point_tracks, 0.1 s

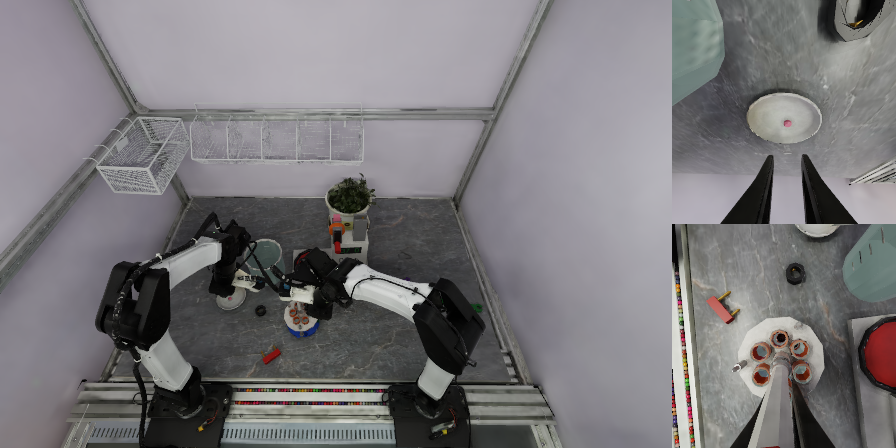R -74 243 827, -44 55 71, 8 -76 65, 19. L -344 204 900, -27 62 74, 0 77 -64, 26. Camera 886, 0 -64 -77
0: (327.6, 293.0, 0.742)
1: (308.9, 315.9, 0.814)
2: (310.9, 302.9, 0.840)
10: (224.7, 270.6, 0.811)
11: (223.2, 296.8, 0.885)
12: (226.9, 283.1, 0.915)

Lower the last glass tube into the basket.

0: (327.5, 293.4, 0.745)
1: (309.5, 313.1, 0.823)
2: (310.5, 306.4, 0.836)
10: (224.7, 270.6, 0.811)
11: (223.2, 296.6, 0.885)
12: (226.9, 283.3, 0.914)
